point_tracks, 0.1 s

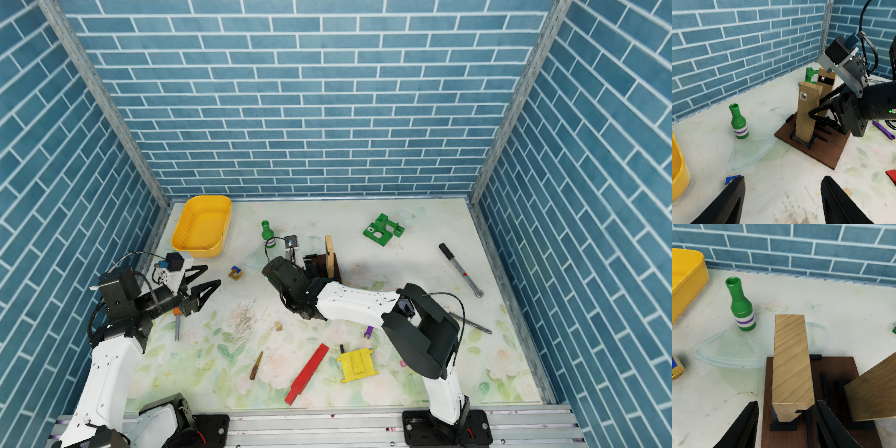R -110 112 915, -15 -31 94, 98 -17 10, 41. L -302 125 791, 67 -36 64, 72 53 -46, 55. Camera 914, 0 -64 -77
0: (297.8, 285.6, 0.802)
1: (285.1, 266.7, 0.912)
2: (307.0, 262.7, 0.918)
10: (158.0, 302.2, 0.713)
11: (218.2, 286.2, 0.773)
12: (201.1, 267.3, 0.808)

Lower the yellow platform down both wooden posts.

0: (302.1, 289.8, 0.759)
1: (287.3, 270.6, 0.870)
2: (312.3, 266.5, 0.877)
10: (158.1, 302.3, 0.713)
11: (218.3, 286.3, 0.773)
12: (201.0, 267.2, 0.808)
